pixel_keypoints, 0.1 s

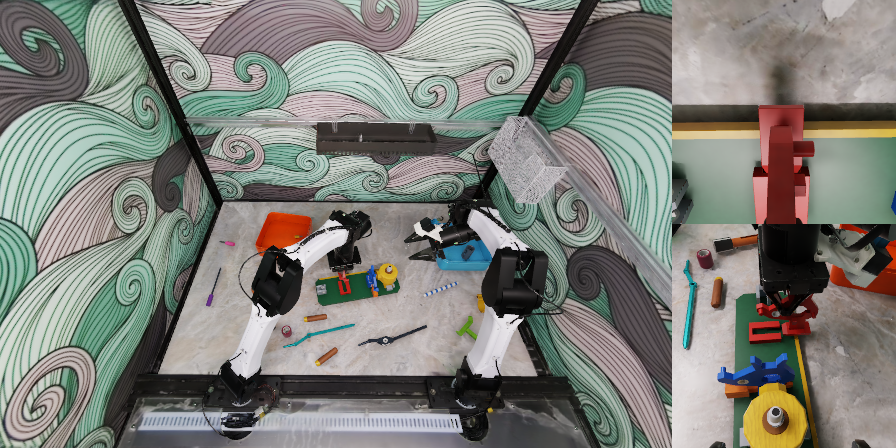R 229 77 845, -89 33 32, -8 -79 61, 58. L 24 159 926, -1 64 77, 98 -14 13, 8. Camera 887, 1 -65 -76

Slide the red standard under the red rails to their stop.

R613518500577555497571520503 L508541503510570502504571504
